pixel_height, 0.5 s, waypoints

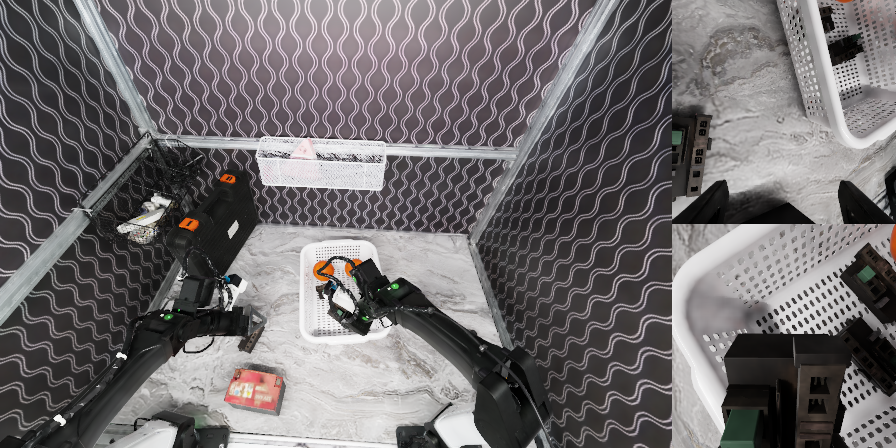R 45 741 338, -39 90 18, 46 2 89, 41. L -210 725 321, 58 74 34, 81 -55 -20, 69. Camera 884, 1 73 68, 100 -1 0

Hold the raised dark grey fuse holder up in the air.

R318314222484527585459 L270303251525527425513
